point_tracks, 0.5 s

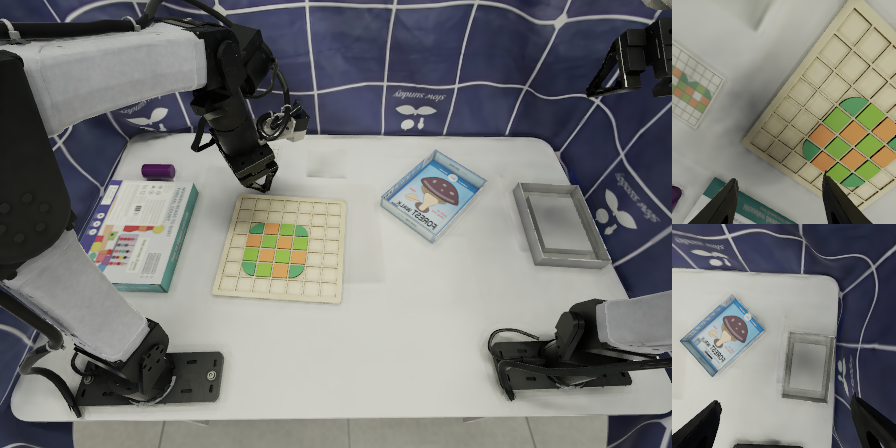R 385 -178 453, -7 11 99, 100 -4 7, 92. L -140 -86 604, 6 45 89, 56 73 -40, 58. Camera 571, 3 -56 -83
0: (742.9, 26.0, 0.334)
1: (589.5, 88.7, 0.449)
2: (669.2, 88.0, 0.457)
10: (233.0, 127.1, 0.497)
11: (266.2, 190.2, 0.589)
12: (245.7, 160.4, 0.620)

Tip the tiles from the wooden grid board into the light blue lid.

10: (268.0, 135.4, 0.544)
11: (281.6, 199.5, 0.626)
12: (278.0, 167.2, 0.666)
